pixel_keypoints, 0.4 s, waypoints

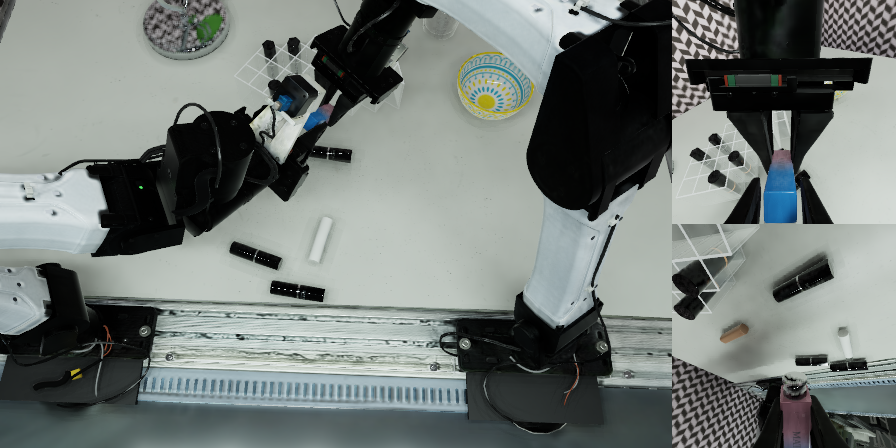R -10 -144 655, -43 53 73, 73 68 -6, 18. L -32 -123 620, 58 -57 58, 73 68 -6, 29. Camera 699, 1 -38 -92

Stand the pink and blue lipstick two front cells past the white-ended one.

R537222500476311501508355499 L406424500481360501465338499
